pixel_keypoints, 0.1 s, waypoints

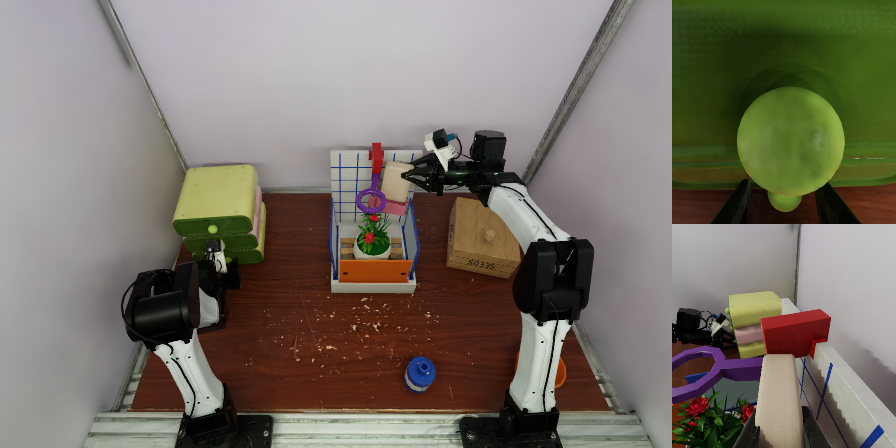R 175 -130 850, -96 -8 28, 24 -75 62, 22. L -316 112 998, -6 -43 90, 100 -7 4, 45. Camera 883, -1 -63 -78

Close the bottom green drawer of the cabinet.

R621429510569433514570419508 L382594500402556500382559500
